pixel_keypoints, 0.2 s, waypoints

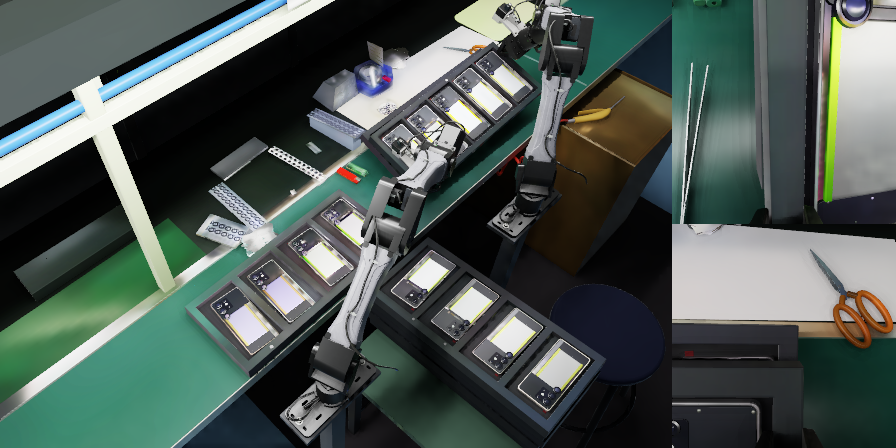R 483 -505 1758, -42 4 91, 72 -60 35, 16. L 211 -112 1556, -13 8 99, 73 -67 15, 18. Camera 1236, -1 -61 -79

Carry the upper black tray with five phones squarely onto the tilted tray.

R693223508659241505663237503 L594421497579425496572432497
